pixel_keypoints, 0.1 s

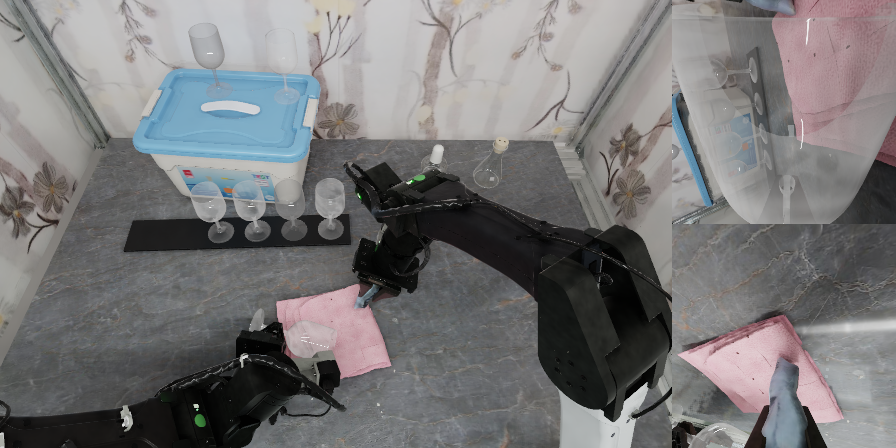R 57 117 708, -28 65 71, 94 34 6, 21. L -97 172 666, 15 -39 91, -10 91 40, 7. Camera 712, -1 -58 -81

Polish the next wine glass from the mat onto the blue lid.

R570540450534599461546605460 L396721477426645477424630480
